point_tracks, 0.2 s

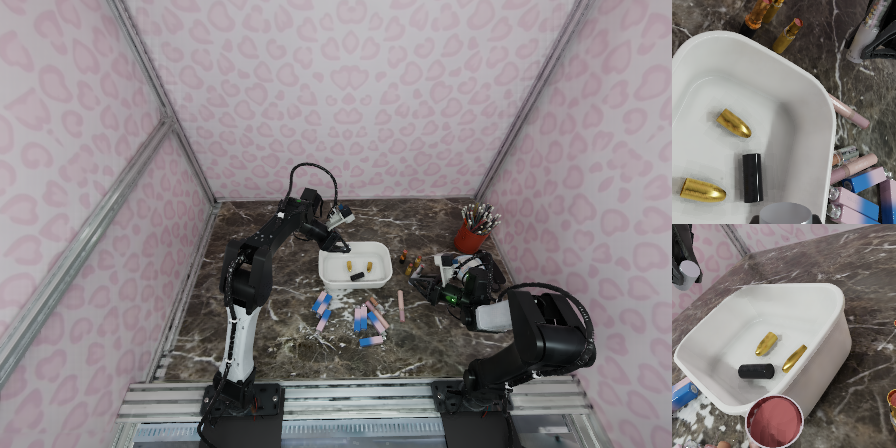R 250 177 882, -79 -26 56, 61 -17 78, 21. L 30 77 888, 79 49 37, 23 32 -92, 20. Camera 883, 1 -63 -77
0: (453.7, 295.3, 0.815)
1: (412.4, 282.0, 0.867)
2: (417.4, 277.9, 0.898)
10: (314.9, 229.9, 0.843)
11: (347.2, 250.7, 0.870)
12: (343.9, 245.7, 0.907)

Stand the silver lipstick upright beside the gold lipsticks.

0: (458.2, 295.6, 0.830)
1: (419.4, 280.8, 0.896)
2: (422.2, 278.4, 0.910)
10: (317.6, 238.2, 0.860)
11: (343.5, 261.2, 0.905)
12: (341.9, 258.1, 0.922)
